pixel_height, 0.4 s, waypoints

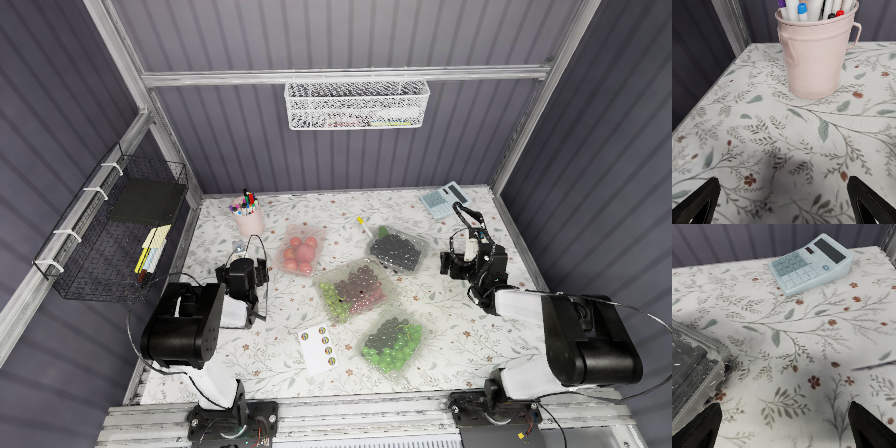R 353 783 525, -4 53 85, 100 9 0, 93. L -292 802 512, -33 41 85, 94 14 31, 93. Camera 870, -1 77 64, 100 1 0

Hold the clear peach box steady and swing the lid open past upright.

R455248125500500500440 L245259088489511494500
